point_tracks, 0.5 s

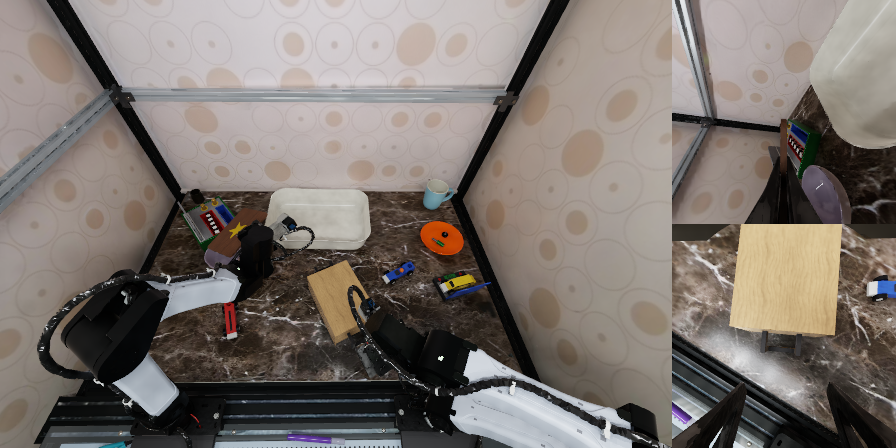R 96 286 653, -26 25 93, 85 -40 34, 83. L -235 0 793, -30 -59 75, 35 66 66, 5. Camera 795, 1 -64 -77
0: (399.4, 352.2, 0.541)
1: (358.0, 354.5, 0.635)
2: (392.1, 331.0, 0.671)
10: (259.3, 251.2, 0.703)
11: (258.2, 226.7, 0.801)
12: (253.5, 221.1, 0.784)

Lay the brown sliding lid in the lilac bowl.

0: (385.8, 355.9, 0.571)
1: (348.5, 353.3, 0.670)
2: (383.8, 334.1, 0.700)
10: (250.3, 267.9, 0.733)
11: (245.3, 242.2, 0.825)
12: (243.1, 237.6, 0.812)
